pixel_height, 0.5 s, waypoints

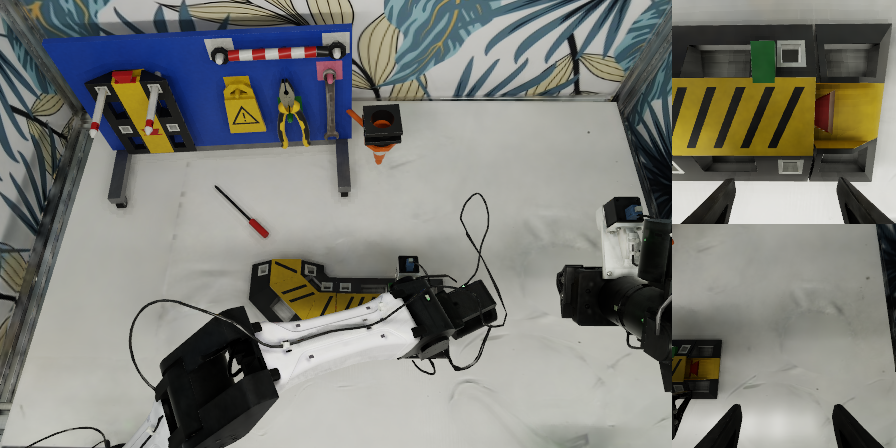R 316 642 257, 1 82 58, 100 0 -2, 64. L 89 818 237, 0 97 25, 100 1 -2, 71. Camera 861, -2 88 48, 100 2 0

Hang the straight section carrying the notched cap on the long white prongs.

R588282218500500500499 L404334042500500500501
